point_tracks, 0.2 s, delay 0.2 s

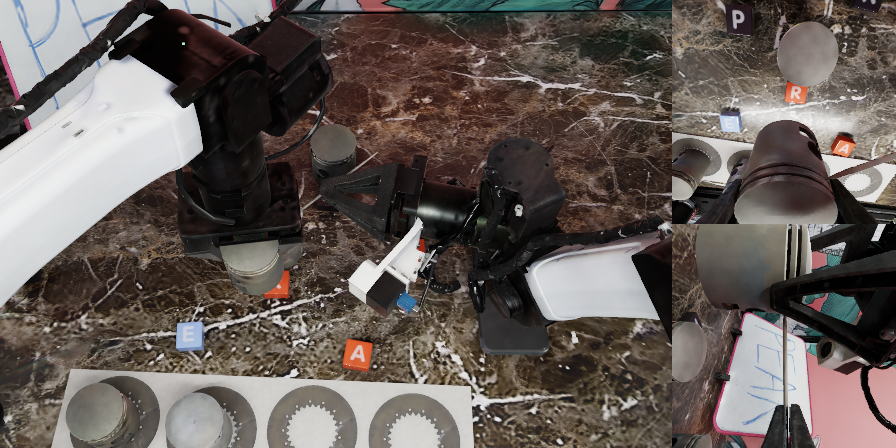R -2 -33 653, -97 -19 14, -4 -43 -90, 2. L -84 21 622, 0 49 87, 99 -11 6, 57. Camera 713, -2 -48 -88
0: (450.7, 213.8, 0.637)
1: (334.1, 197.0, 0.663)
2: (333.1, 186.5, 0.643)
10: (232.3, 177.0, 0.518)
11: (289.5, 241.3, 0.624)
12: (209.9, 250.0, 0.620)

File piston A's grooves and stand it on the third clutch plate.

0: (448.9, 214.0, 0.636)
1: (331.8, 197.7, 0.660)
2: (331.0, 188.1, 0.643)
10: (233.9, 176.0, 0.517)
11: (271.6, 242.3, 0.622)
12: (233.7, 246.4, 0.621)
